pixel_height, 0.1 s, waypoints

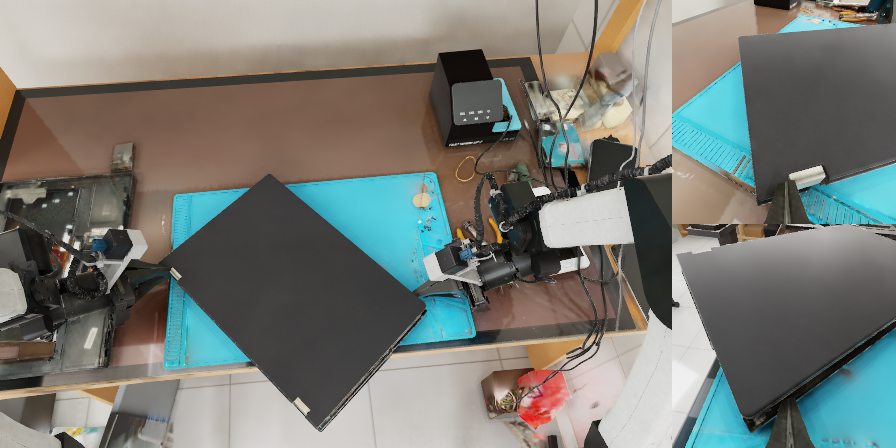R 126 692 265, -88 45 -18, -23 -5 97, 0. L -259 683 296, 78 41 47, 52 -3 -85, 0. Camera 718, 0 87 49, 100 0 0

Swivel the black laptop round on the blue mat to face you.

R420291025501500500500 L165272035500500500501
